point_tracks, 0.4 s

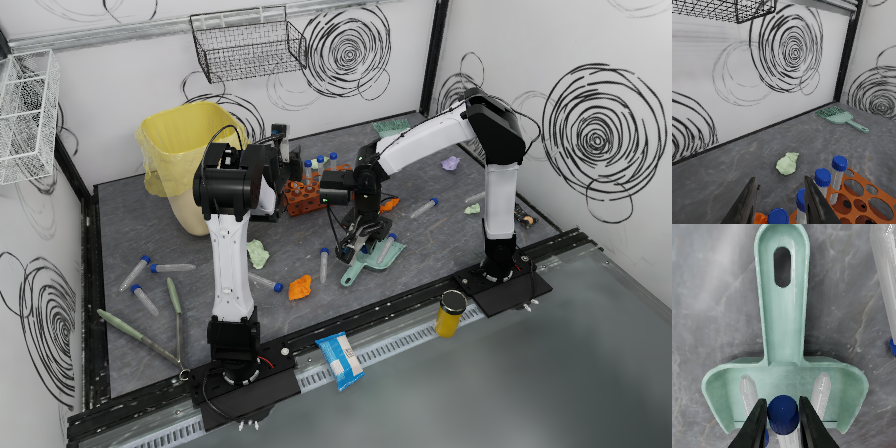R 72 56 1016, 3 70 71, -86 -35 38, 21. L -115 -194 1102, 24 -67 71, 97 17 -17, 31. Camera 792, 0 -72 -69
0: (367.1, 211.1, 0.931)
1: (373.5, 250.6, 1.008)
2: (358.5, 244.3, 1.024)
10: (276.1, 176.4, 1.017)
11: (301.0, 150.7, 1.098)
12: (282.4, 148.0, 1.106)

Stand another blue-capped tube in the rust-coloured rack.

0: (392.7, 177.8, 0.921)
1: (381.4, 222.6, 0.990)
2: (372.2, 216.7, 1.000)
10: (282.7, 176.9, 0.972)
11: (306.8, 167.7, 1.080)
12: (287.7, 166.2, 1.088)
